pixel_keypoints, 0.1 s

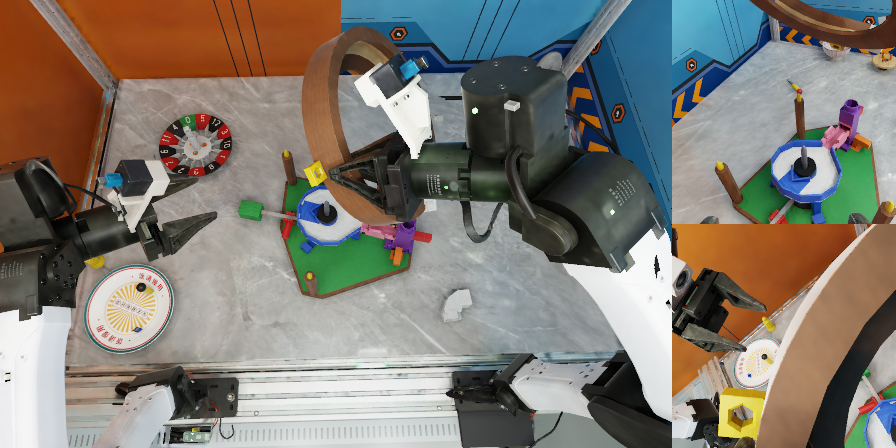R 11 -62 452, -86 -8 50, 45 -58 68, 18. L -187 -35 540, 81 -35 46, 49 84 -23, 56. Camera 837, 0 -36 -93

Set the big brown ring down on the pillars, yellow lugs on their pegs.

R586428565494444605502430571 L257565559357541578333486581
